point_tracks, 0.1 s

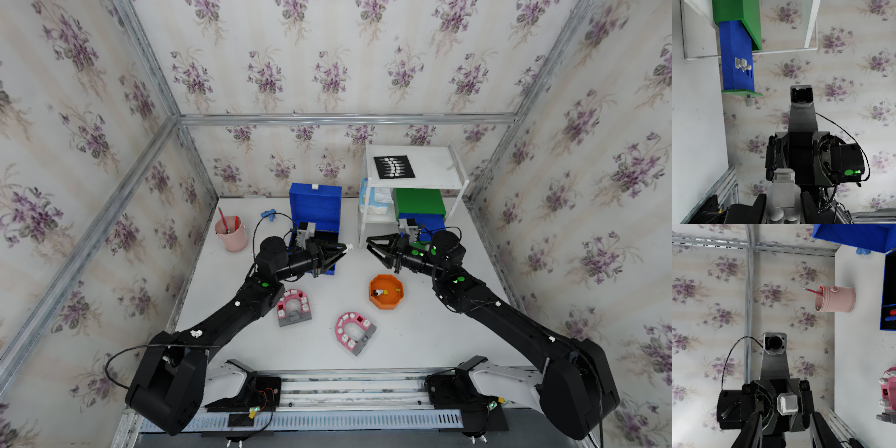R 96 53 723, -89 -30 35, 10 62 78, 30. L 14 68 722, 93 -27 26, 6 -59 -81, 19. Camera 882, 1 -63 -77
0: (416.9, 259.4, 0.681)
1: (372.1, 238.4, 0.704)
2: (372.1, 249.0, 0.743)
10: (297.6, 263.6, 0.691)
11: (341.9, 246.0, 0.707)
12: (340.8, 253.4, 0.738)

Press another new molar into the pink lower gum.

0: (427.1, 250.8, 0.655)
1: (383.0, 229.5, 0.713)
2: (387.9, 239.7, 0.749)
10: (292.1, 278.1, 0.675)
11: (337.9, 268.1, 0.713)
12: (333.2, 271.1, 0.742)
